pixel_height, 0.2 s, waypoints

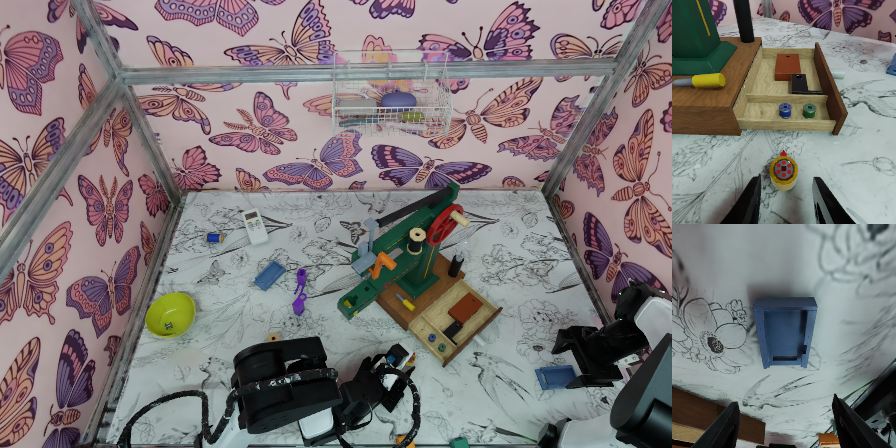R 456 811 281, -26 97 -1, 7 0 -100, 64. L 133 846 304, 71 32 62, 66 0 -75, 38. Camera 880, -1 77 64, 100 2 0

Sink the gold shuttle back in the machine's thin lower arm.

R565368069500500500501 L404364035500500500501
